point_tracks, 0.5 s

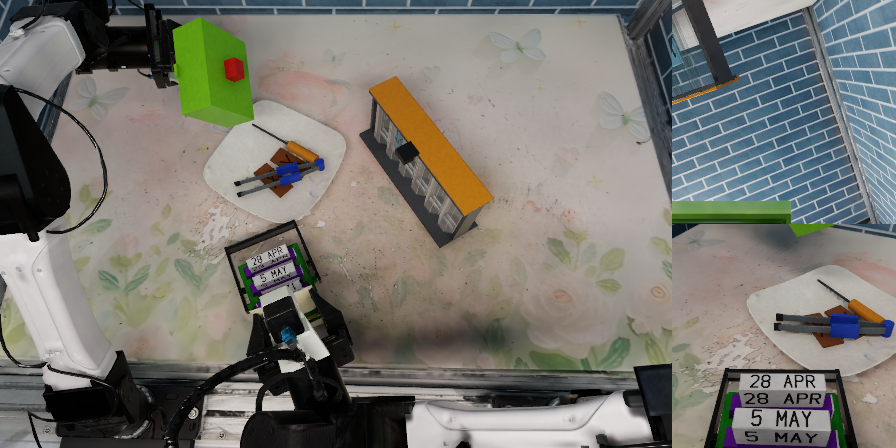R -62 101 556, -37 -70 61, 91 -39 11, 65. L -187 -270 682, 96 -11 24, -13 -99 6, 3. Camera 709, -3 -38 -93
0: (319.7, 395.4, 0.482)
1: (254.1, 319.2, 0.551)
2: (317.4, 291.3, 0.561)
10: (127.8, 48.0, 0.653)
11: (211.8, 39.2, 0.683)
12: (213.5, 53.8, 0.682)

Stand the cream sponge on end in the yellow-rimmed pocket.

0: (320.3, 396.9, 0.494)
1: (258.7, 320.3, 0.562)
2: (313.3, 296.7, 0.572)
10: (127.8, 47.9, 0.653)
11: (211.9, 40.1, 0.683)
12: (213.4, 52.9, 0.682)
